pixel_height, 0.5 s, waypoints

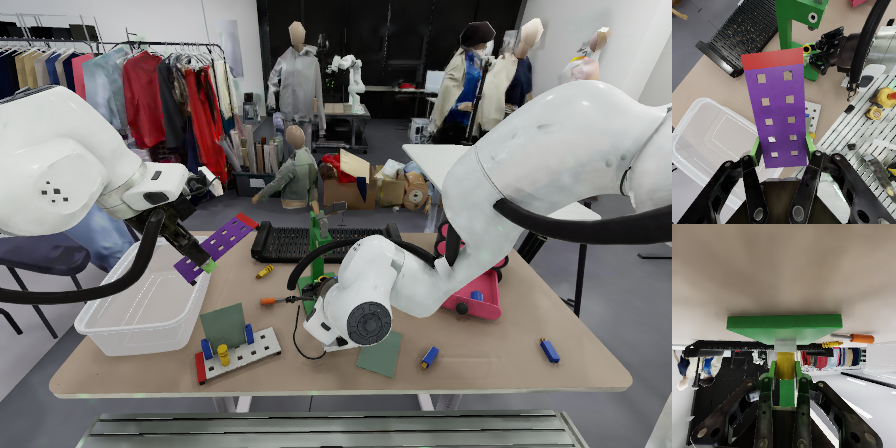R -18 525 596, -22 51 83, -96 0 -26, 30. L -255 366 481, 29 91 30, 72 0 -69, 70. Camera 589, 1 50 86, 100 -2 0

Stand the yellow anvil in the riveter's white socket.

R324284063500501500540 L202259224500500500460
